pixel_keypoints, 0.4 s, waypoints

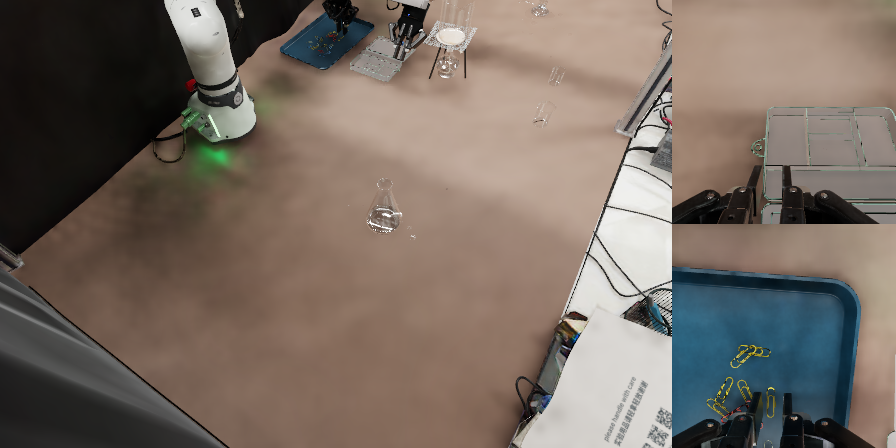R 21 -683 1509, 9 56 82, 83 41 -37, 20. L 204 -544 1392, -31 88 36, -83 -43 36, 20. Camera 900, -7 -56 -82

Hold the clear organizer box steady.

R505162508503210507511214509 L578200504559256503568260505
